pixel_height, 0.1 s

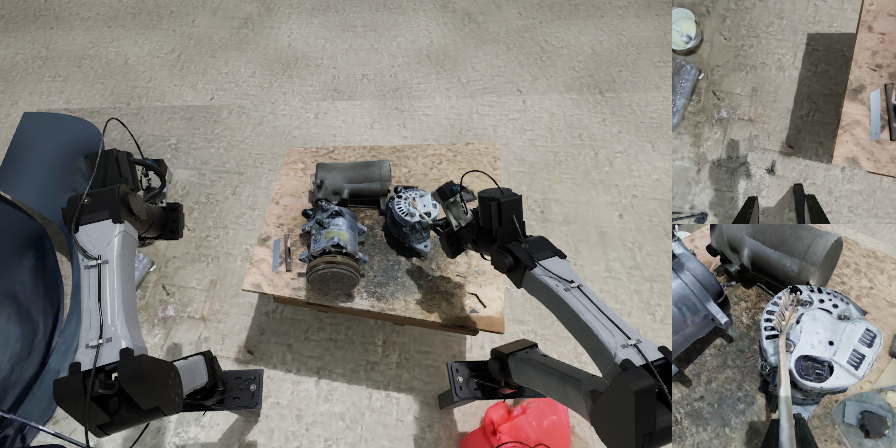R 222 722 429, -44 66 61, 81 -1 59, 10. L -329 652 389, -1 89 45, 100 0 3, 26. Camera 901, 0 86 51, 100 0 0

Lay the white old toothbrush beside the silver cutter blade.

R429223185500514500494 L172225249500500500500
